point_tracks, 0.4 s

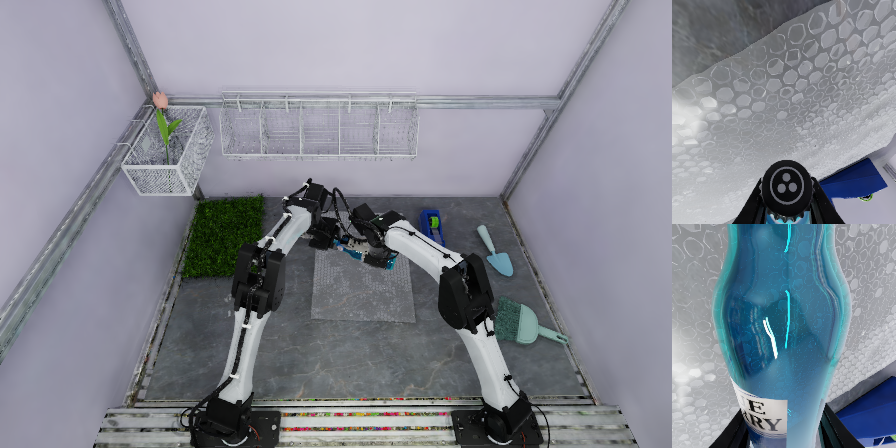R 135 104 1014, 14 36 92, 33 -90 30, 50. L -1 63 1041, 45 43 78, 34 -89 30, 28. Camera 901, 1 -63 -78
0: (378.6, 245.9, 0.903)
1: (376.0, 268.0, 1.003)
2: (382.5, 247.1, 1.024)
10: (317.1, 227.7, 0.947)
11: (338.3, 236.9, 1.048)
12: (333.3, 250.5, 1.034)

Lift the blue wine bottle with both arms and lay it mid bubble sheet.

0: (377.8, 249.8, 0.922)
1: (378.0, 265.8, 1.027)
2: (380.7, 257.0, 1.036)
10: (317.8, 231.4, 0.968)
11: (337.4, 244.4, 1.063)
12: (335.3, 250.0, 1.057)
